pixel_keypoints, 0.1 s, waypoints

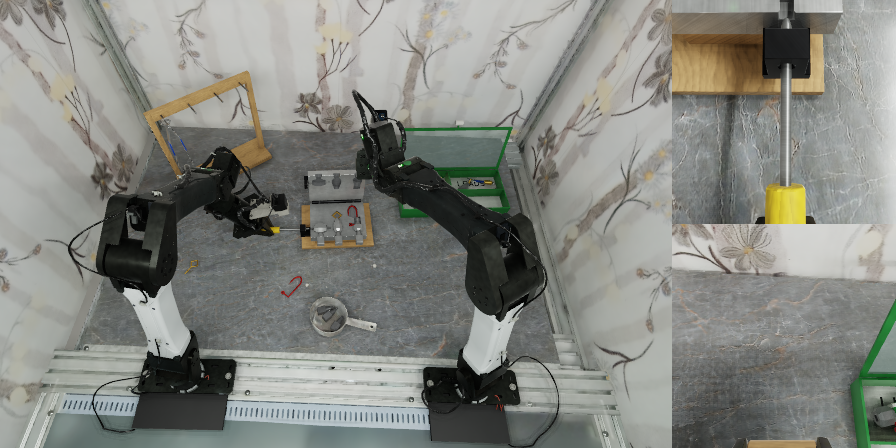R 92 -160 933, -5 -34 94, 100 -4 4, 30. L -170 15 976, 56 42 72, 5 85 -53, 16. Camera 903, 1 -53 -85

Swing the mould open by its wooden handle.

R544411518533395516541395515 L399478501434514505435504497
